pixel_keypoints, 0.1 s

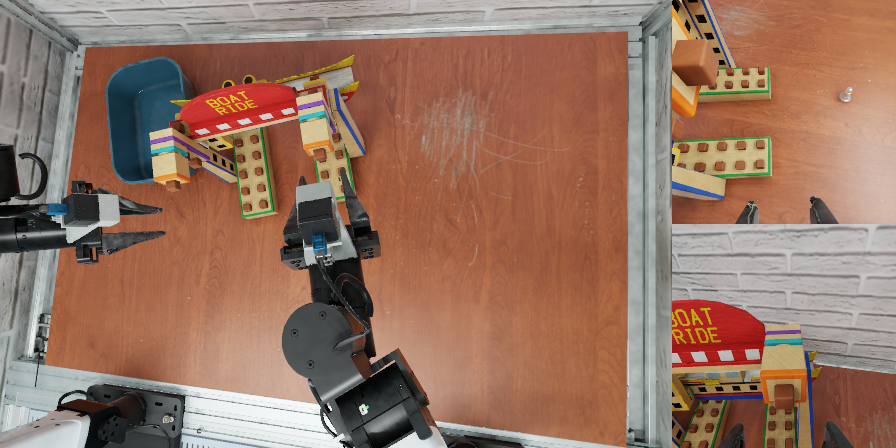R -15 -45 428, -14 -95 29, 98 -17 -8, 44. L -254 -2 520, 87 -7 49, 14 98 -11, 27. Camera 696, -17 -10 -98

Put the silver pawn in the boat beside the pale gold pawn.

R502596500458449500516433500 L244541533345558537343506539
